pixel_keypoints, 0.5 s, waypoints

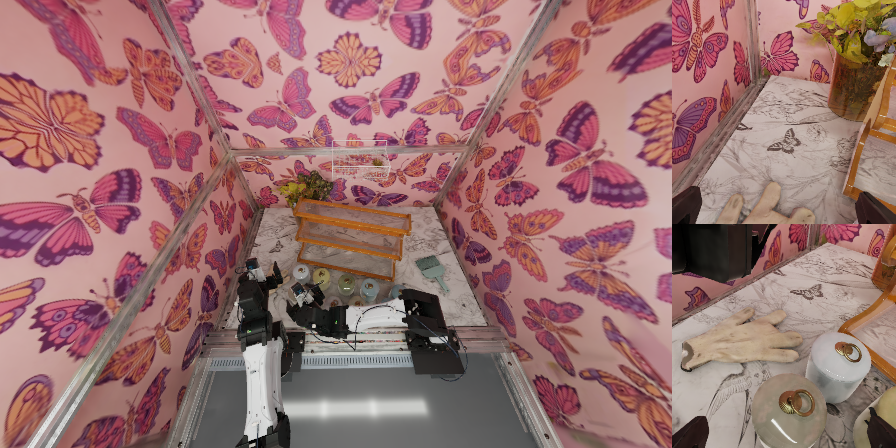R -145 275 736, -60 -28 75, 75 -53 40, 94. L -283 169 729, -23 -55 80, 97 -19 15, 93. Camera 893, -1 -63 -77

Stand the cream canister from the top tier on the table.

R480633477450618475477586482 L425603501444559500412569501
